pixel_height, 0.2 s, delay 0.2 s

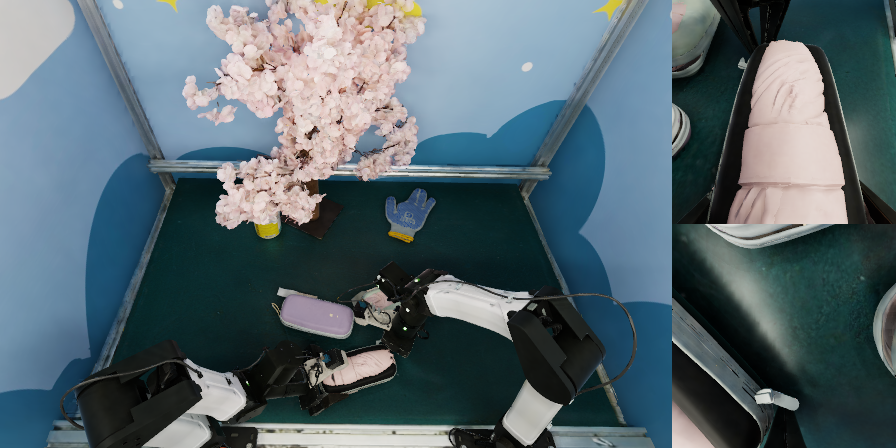R 150 868 318, -19 97 -13, 43 20 88, 0. L 22 866 250, 80 55 25, 30 -1 -95, 82. Camera 885, 2 79 62, 100 -2 0

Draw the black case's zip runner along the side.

R381344017506454515500 L336376020500500500491
